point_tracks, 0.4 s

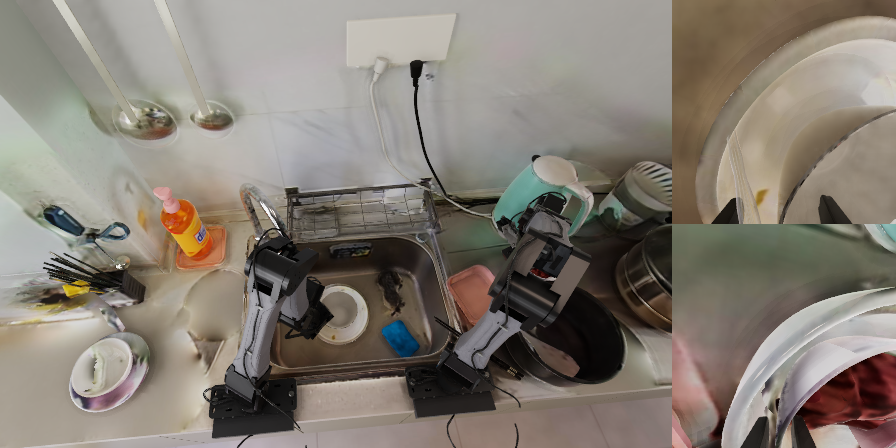R 506 114 918, 33 50 80, 89 -44 -10, 16. L -41 303 1065, 32 34 88, 68 -73 3, 47. Camera 902, -3 -57 -82
0: (529.8, 246.1, 0.822)
1: (518.3, 269.2, 0.920)
2: (530.8, 263.5, 0.916)
10: (307.6, 317.6, 0.959)
11: (330.3, 313.2, 1.066)
12: (315.5, 329.2, 1.065)

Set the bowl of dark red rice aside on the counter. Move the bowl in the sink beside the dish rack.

0: (530.0, 246.1, 0.822)
1: (521.6, 268.0, 0.919)
2: (528.6, 264.8, 0.917)
10: (307.4, 317.7, 0.959)
11: (324.9, 318.9, 1.066)
12: (320.5, 323.6, 1.065)
